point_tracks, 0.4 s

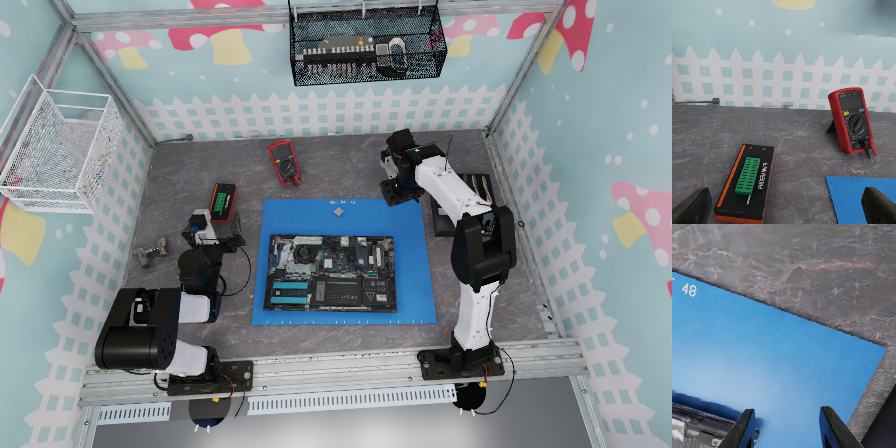R 165 -71 1006, -7 27 96, 93 -32 16, 42. L -301 -17 924, 1 -86 51, 100 -3 -7, 94. Camera 948, 0 -47 -88
0: (406.2, 182.1, 0.891)
1: (385.0, 202.1, 1.001)
2: (405.2, 195.3, 1.011)
10: (209.9, 259.8, 0.863)
11: (240.6, 216.7, 0.920)
12: (197.5, 218.0, 0.928)

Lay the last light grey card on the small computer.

0: (355.3, 186.9, 0.931)
1: (338.3, 209.4, 1.034)
2: (354.0, 196.6, 1.054)
10: (209.9, 259.7, 0.862)
11: (240.6, 216.7, 0.920)
12: (197.5, 217.9, 0.928)
